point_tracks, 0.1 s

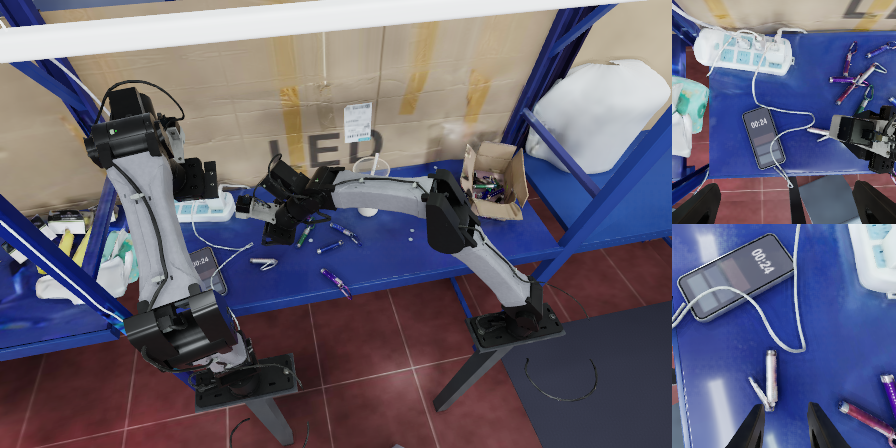R -169 30 889, -60 45 67, 6 -80 59, 32. L -282 -60 692, -7 16 98, 99 -14 9, 92. Camera 815, -1 -62 -79
0: (292.2, 213.4, 0.810)
1: (265.0, 245.1, 0.874)
2: (268.7, 227.8, 0.905)
10: (162.6, 173.6, 0.574)
11: (217.7, 188.5, 0.697)
12: (157.6, 196.5, 0.687)

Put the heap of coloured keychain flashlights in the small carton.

0: (288.6, 223.9, 0.827)
1: (265.3, 257.1, 0.891)
2: (268.4, 239.8, 0.923)
10: (162.5, 173.6, 0.573)
11: (217.7, 188.4, 0.697)
12: (157.6, 196.4, 0.686)
